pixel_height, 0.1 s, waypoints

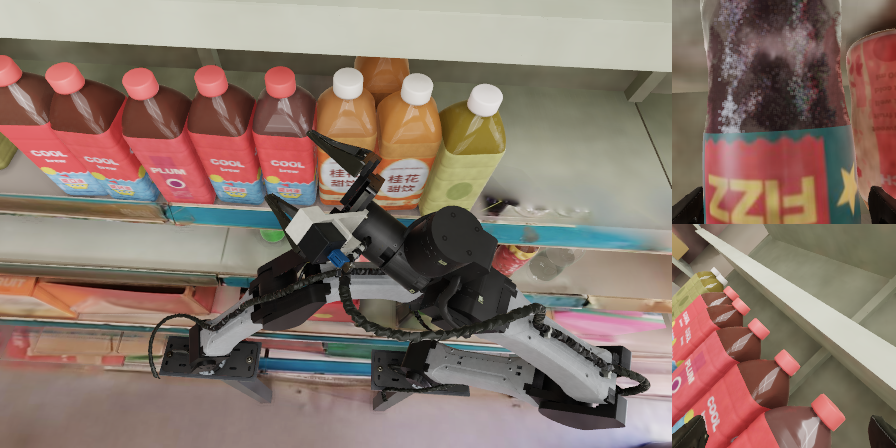R -42 363 271, -79 -30 53, 55 -72 42, 91. L 173 787 395, -5 48 87, -100 -4 -3, 91. Camera 1236, 1 87 49, 100 -1 0

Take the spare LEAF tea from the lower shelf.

R295172874500500499499 L406246453498501500499
